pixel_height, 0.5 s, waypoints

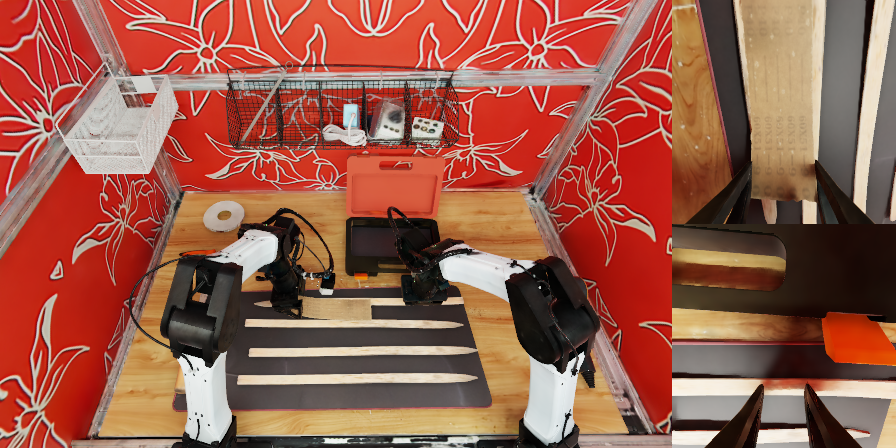R 199 856 473, 2 98 18, 100 -2 1, 38. L -101 839 453, 25 96 -10, -3 -9 -100, 58. Camera 875, -1 76 65, 100 1 0

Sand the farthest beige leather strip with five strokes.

R418302011501500500499 L322296046506495487484
